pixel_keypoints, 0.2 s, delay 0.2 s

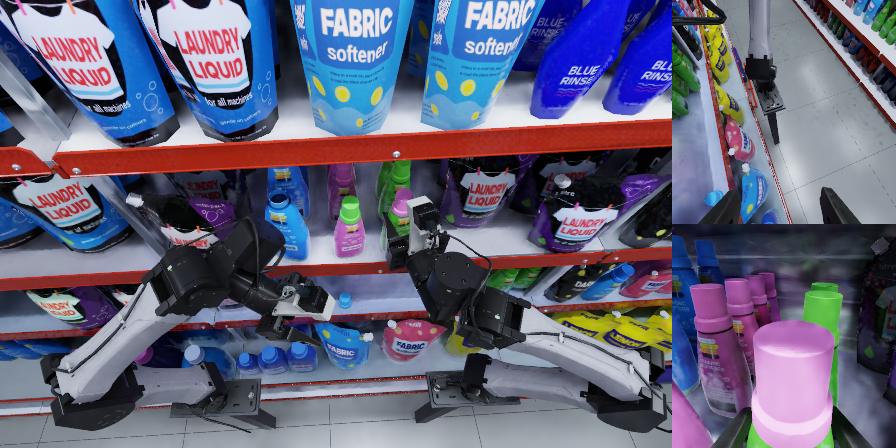R 115 -17 661, -29 -79 54, 96 -27 12, 49. L -30 172 612, 76 53 37, -31 80 -51, 54. Camera 969, -3 -54 -84

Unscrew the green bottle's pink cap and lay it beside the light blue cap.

R598555438561470446574465439 L423602500475681502489624498
